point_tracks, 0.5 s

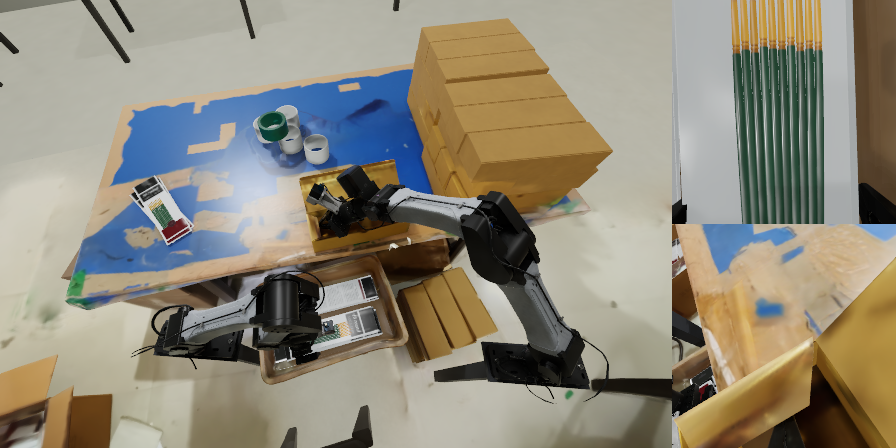R -42 4 798, -72 31 62, 27 -70 67, 0. L -71 369 895, 45 38 81, 22 83 -51, 94. Camera 739, -5 -51 -86
0: (352.9, 211.0, 0.723)
1: (320.3, 227.7, 0.791)
2: (322.5, 222.9, 0.804)
10: (292.7, 336.3, 0.798)
11: (317.4, 357.3, 0.865)
12: (311.0, 320.4, 0.924)

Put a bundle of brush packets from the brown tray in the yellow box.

0: (345.9, 205.8, 0.698)
1: (313.4, 223.4, 0.768)
2: (315.9, 218.6, 0.781)
10: (291.3, 336.7, 0.805)
11: (315.5, 357.6, 0.873)
12: (309.3, 320.9, 0.931)
